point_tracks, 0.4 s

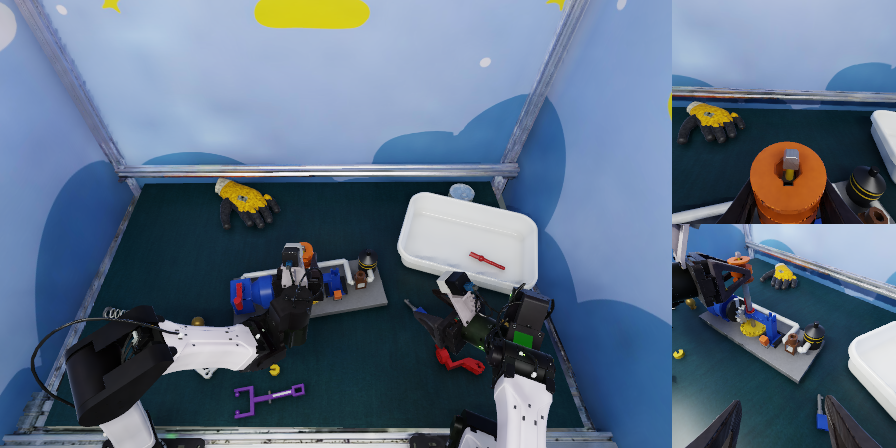R 185 160 755, -66 -27 71, 71 -55 45, 59. L -72 76 845, 6 -71 70, 100 1 -8, 44. Camera 883, 0 -64 -77
0: (486.7, 333.7, 0.671)
1: (417.7, 318.4, 0.738)
2: (441.5, 292.6, 0.773)
10: (296.2, 305.3, 0.760)
11: (317.9, 258.8, 0.842)
12: (289.2, 258.4, 0.847)

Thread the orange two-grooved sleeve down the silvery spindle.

0: (486.6, 333.7, 0.670)
1: (417.5, 318.6, 0.737)
2: (441.6, 292.6, 0.773)
10: (296.5, 304.1, 0.758)
11: (308.5, 258.9, 0.844)
12: (299.5, 258.6, 0.846)
